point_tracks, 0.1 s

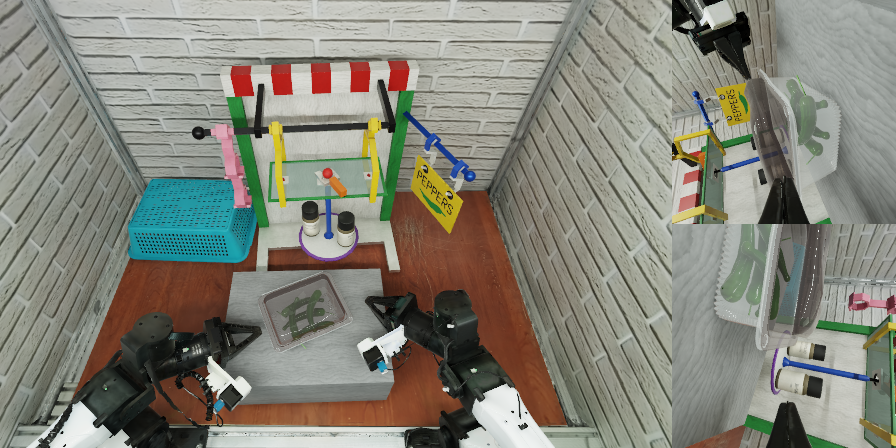R 73 158 751, -74 -30 60, -24 -71 -66, 0. L -158 209 715, 85 -17 49, -30 61 73, 0. Camera 903, 1 -62 -78
0: (424.7, 329.9, 0.679)
1: (373.0, 305.0, 0.758)
2: (371.2, 299.3, 0.745)
10: (188.3, 354.0, 0.656)
11: (253.0, 334.8, 0.722)
12: (254.5, 330.7, 0.708)

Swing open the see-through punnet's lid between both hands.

0: (420.1, 321.9, 0.694)
1: (363.2, 303.9, 0.755)
2: (361.4, 299.5, 0.740)
10: (188.4, 353.8, 0.656)
11: (253.1, 334.5, 0.722)
12: (254.5, 330.4, 0.708)
